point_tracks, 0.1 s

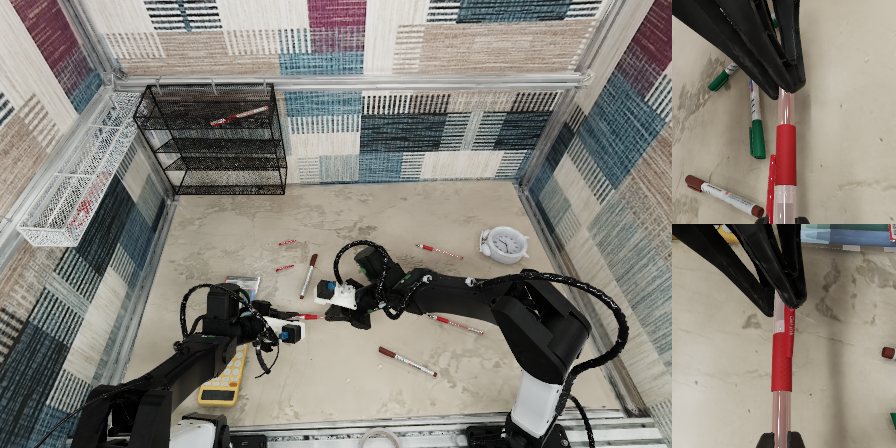R -11 212 858, -75 44 49, -4 -77 63, 8. L -101 217 854, 73 -3 68, 2 100 1, 12. Camera 880, -1 -63 -78
0: (372.6, 297.7, 0.799)
1: (331.3, 320.9, 0.850)
2: (331.0, 309.8, 0.867)
10: (245.2, 329.3, 0.772)
11: (292.3, 325.0, 0.854)
12: (292.0, 311.0, 0.854)

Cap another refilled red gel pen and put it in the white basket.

0: (372.6, 298.2, 0.800)
1: (331.5, 320.0, 0.853)
2: (331.3, 311.9, 0.866)
10: (245.5, 329.1, 0.773)
11: (292.2, 322.2, 0.855)
12: (292.0, 313.5, 0.855)
